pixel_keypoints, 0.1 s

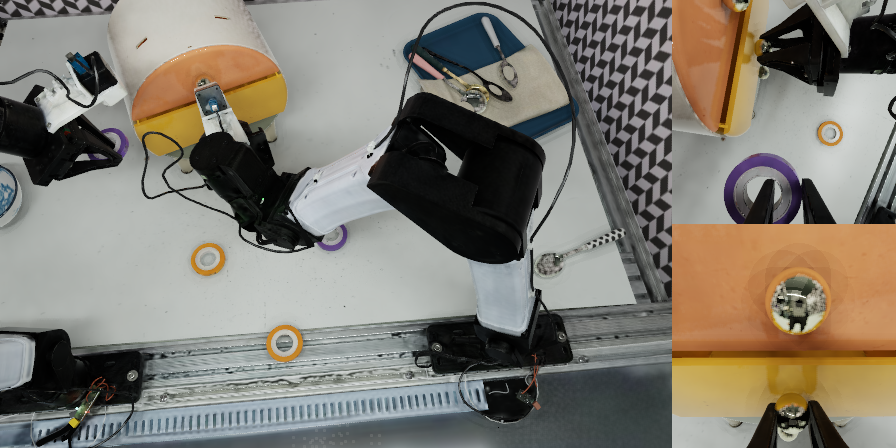R -173 -146 707, -39 -68 62, 91 -38 15, 24. L -289 -90 595, 47 10 88, 53 76 -37, 19. Camera 713, -1 -42 -91

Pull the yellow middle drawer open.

R421471469385398472411384472 L170354500278408501269380499
